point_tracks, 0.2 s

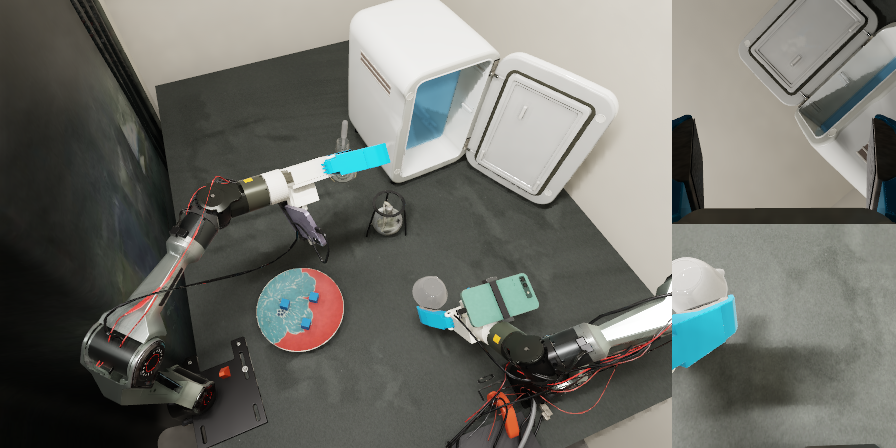R 259 189 949, -20 -7 98, 94 -29 18, 119. L 61 -133 781, 88 -33 35, -40 -8 91, 128. Camera 962, -2 -54 -84
0: (472.5, 319.5, 0.832)
1: (418.8, 313.6, 0.937)
2: (471.1, 294.7, 0.961)
10: (312.0, 173.4, 0.739)
11: (351.0, 158.2, 0.848)
12: (386.7, 152.8, 0.714)

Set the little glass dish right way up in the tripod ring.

0: (469.7, 315.2, 0.838)
1: (416.5, 309.9, 0.943)
2: (468.9, 290.9, 0.968)
10: (312.1, 173.5, 0.739)
11: (351.1, 158.3, 0.849)
12: (386.8, 152.9, 0.713)
